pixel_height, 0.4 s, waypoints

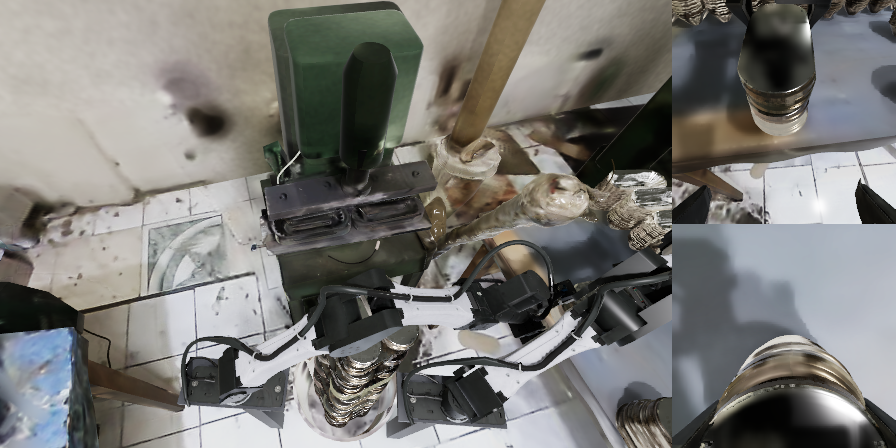R 712 770 331, 25 97 3, 16 -1 -99, 83. L 463 741 280, 85 52 14, 17 0 -99, 91. Camera 842, 2 83 56, 100 -2 0

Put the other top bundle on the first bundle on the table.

R627297069500500502509 L540311101500500500501
